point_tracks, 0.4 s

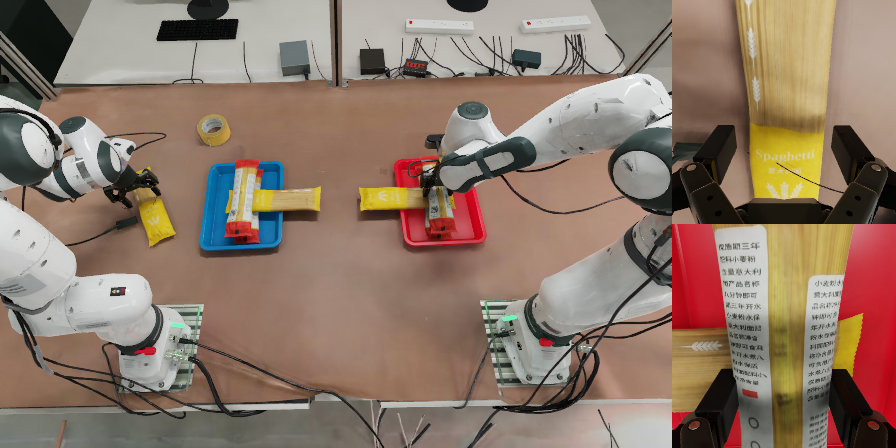R 327 -101 1157, 2 44 90, 100 -3 -1, 63. L -642 -82 1199, 1 44 90, 88 -44 20, 82. Camera 1073, -2 -44 -90
0: (446.8, 171.4, 1.049)
1: (424.4, 193.1, 1.157)
2: (450.1, 192.4, 1.156)
10: (125.1, 179.6, 1.091)
11: (159.4, 193.0, 1.209)
12: (129.4, 206.0, 1.188)

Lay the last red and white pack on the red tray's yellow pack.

0: (447.3, 171.3, 1.047)
1: (431.1, 192.8, 1.155)
2: (444.4, 192.4, 1.154)
10: (128.7, 183.1, 1.107)
11: (162.3, 196.0, 1.225)
12: (132.7, 208.8, 1.204)
